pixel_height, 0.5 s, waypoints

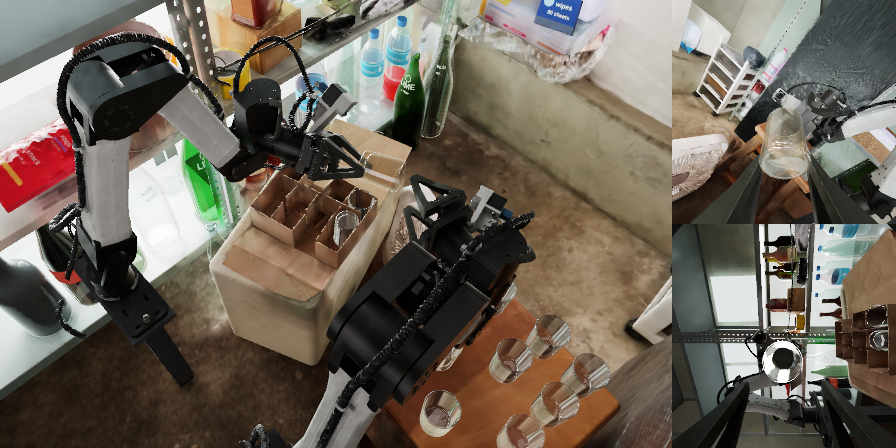R 122 670 499, -51 0 86, -2 100 -2, 75. L 42 673 559, 91 1 -41, -31 -64 -70, 45. Camera 960, 0 83 56, 100 0 0

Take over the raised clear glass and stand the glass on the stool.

R412199287499498502501 L362167290501500500455
